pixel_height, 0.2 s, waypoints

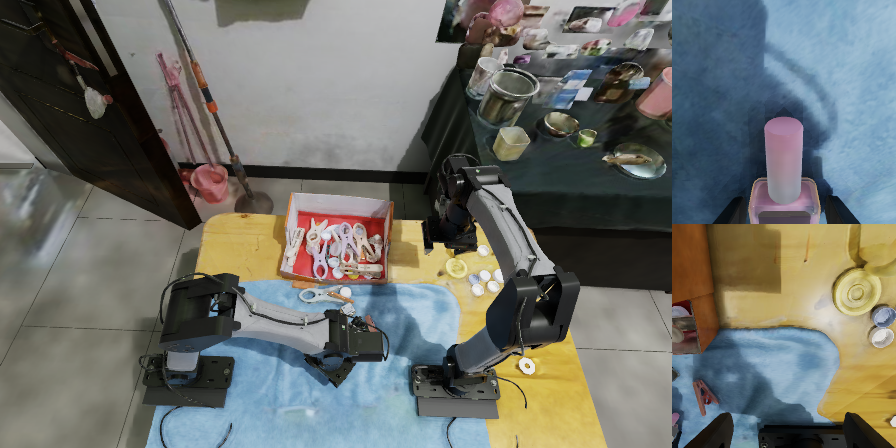R 269 743 426, 0 100 -1, 100 0 -4, 69. L 8 906 195, -2 100 -1, 78 1 -62, 49. Camera 923, 2 83 55, 100 -3 0

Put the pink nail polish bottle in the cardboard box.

R442250180500500500501 L329367017500500500490
